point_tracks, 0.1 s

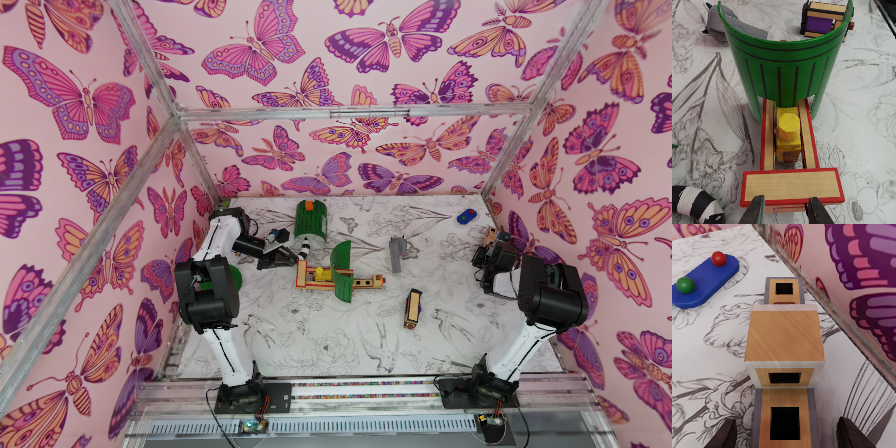R 550 104 1000, 39 -30 87, 90 34 -28, 57. L -137 108 845, 84 37 41, -4 78 -63, 26. Camera 888, -1 -62 -78
0: (492.3, 267.7, 0.896)
1: (478.0, 249.1, 1.011)
2: (500.5, 257.0, 0.989)
10: (253.0, 246.4, 0.796)
11: (289.8, 266.4, 0.830)
12: (291.9, 253.3, 0.859)

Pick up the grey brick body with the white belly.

0: (491.7, 268.3, 0.899)
1: (477.1, 250.0, 1.014)
2: (499.7, 257.9, 0.992)
10: (253.1, 246.4, 0.796)
11: (289.8, 266.4, 0.830)
12: (291.9, 253.4, 0.859)
